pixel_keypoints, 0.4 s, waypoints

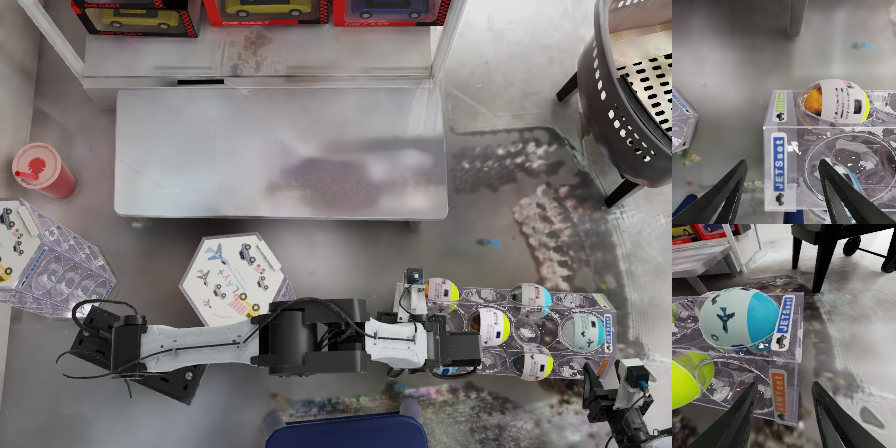R 491 265 1420, -14 -74 66, 99 -6 13, 58. L 129 180 1397, 1 -12 99, 100 6 0, 74. Camera 1544, 0 -23 -97

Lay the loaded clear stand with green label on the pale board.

R789795504744711505784705504 L576671510595647509546642510
